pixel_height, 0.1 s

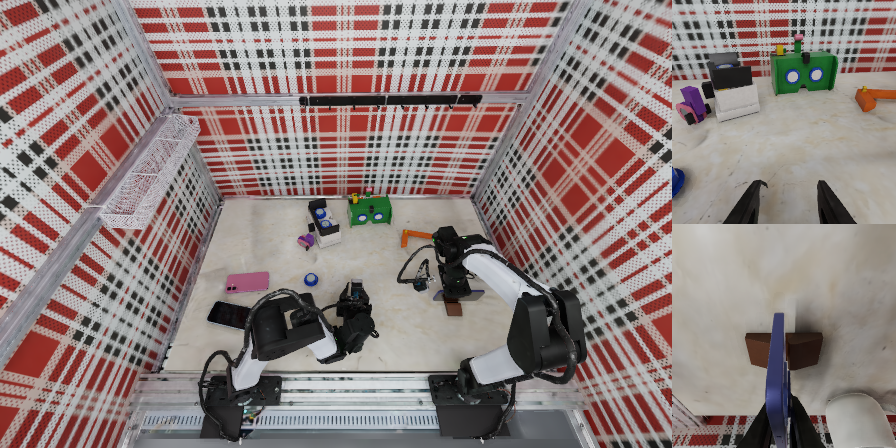R 358 787 373, 25 97 2, -1 -2 100, 10. L 56 799 394, 8 14 99, 100 2 -9, 42. Camera 885, 0 77 63, 100 0 0

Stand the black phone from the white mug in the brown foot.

R452291091501501500490 L354287086500500500501
